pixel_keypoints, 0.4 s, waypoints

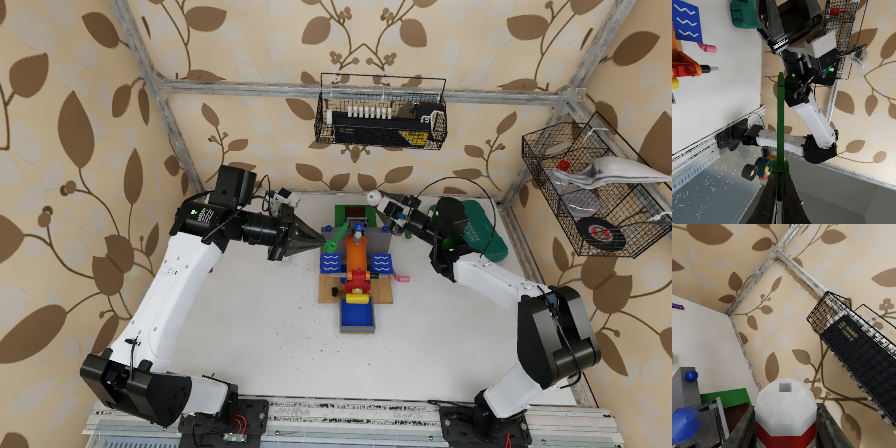R 109 -59 810, -76 -51 40, 48 -86 -17, 40. L -35 32 632, 93 19 33, 37 -65 -66, 5. Camera 879, 1 -64 -77

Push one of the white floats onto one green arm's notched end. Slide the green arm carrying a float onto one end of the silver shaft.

R577507458529477394533468388 L421505483484517479481526475
